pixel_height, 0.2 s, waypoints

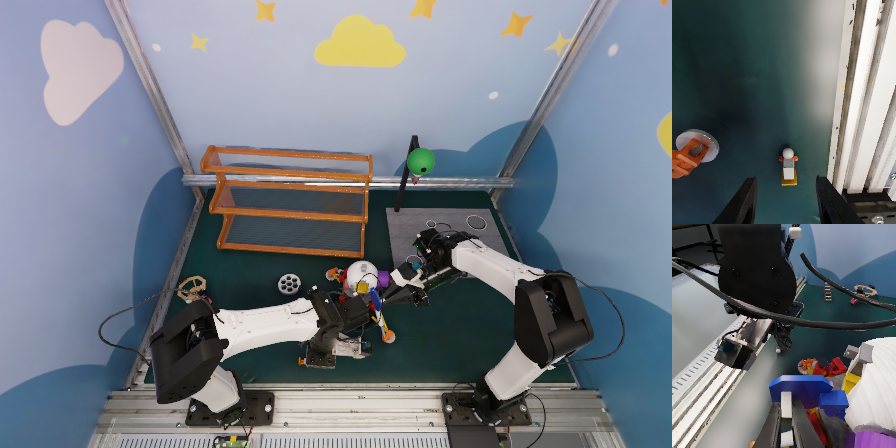R 133 698 339, -87 34 -36, -38 0 92, 6. L -19 811 247, -2 100 1, -5 1 -100, 44. Camera 882, 2 77 64, 100 -2 0

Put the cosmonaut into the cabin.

R385301185500500500494 L311357060501500515501
